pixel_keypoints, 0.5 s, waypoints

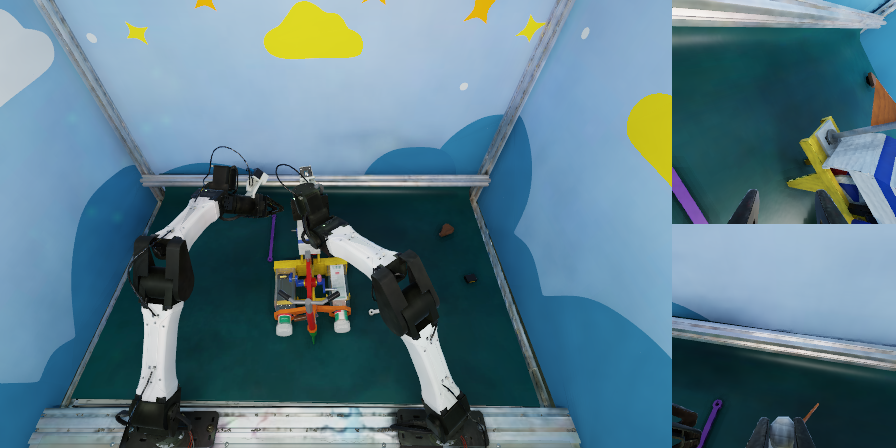R -84 -87 945, -18 -50 85, 98 -14 12, 14. L -185 -48 1008, 76 7 65, 65 -3 -76, 35. Camera 871, 0 -63 -78

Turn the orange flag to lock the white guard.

R491478514467460498473456501 L405471499445476503438478496
